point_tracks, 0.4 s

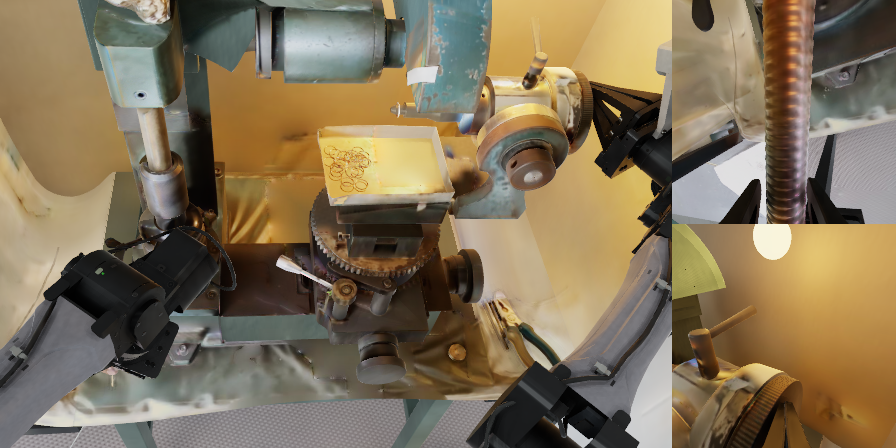R 290 -148 674, -55 -70 45, 83 -40 38, 0. L -267 146 737, -40 27 88, 86 43 27, 35. Camera 907, 11 -60 -79
0: (678.8, 162.9, 0.621)
1: (587.0, 95.8, 0.670)
2: (598.7, 90.1, 0.678)
10: (128.8, 332.1, 0.632)
11: (140.4, 351.1, 0.744)
12: (97.4, 334.0, 0.729)

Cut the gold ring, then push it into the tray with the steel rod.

0: (658.1, 154.8, 0.653)
1: (566.2, 95.0, 0.696)
2: (576.1, 89.1, 0.706)
10: (129.0, 331.9, 0.632)
11: (140.5, 350.8, 0.744)
12: (97.6, 333.8, 0.730)
